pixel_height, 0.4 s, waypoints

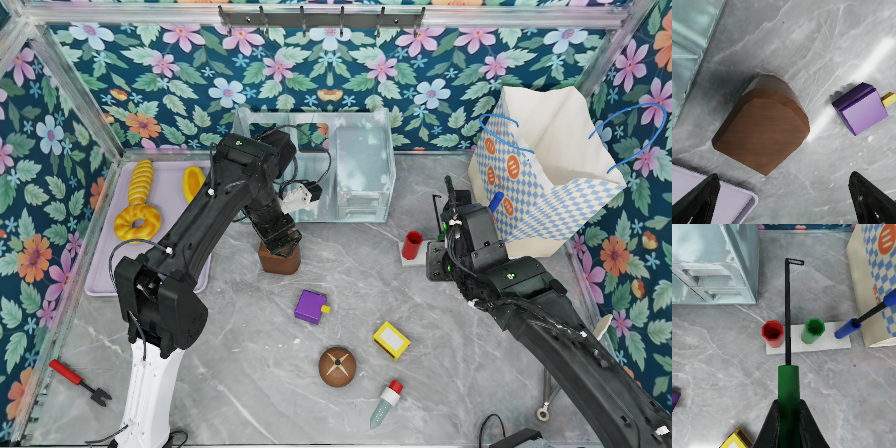R 208 652 347, 0 77 64, 100 0 1, 14. L -113 712 410, 9 100 -2, 56 -6 -82, 91. Camera 853, 1 85 53, 100 -1 0

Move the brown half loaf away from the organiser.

R445252201500500500486 L280237115508563509501
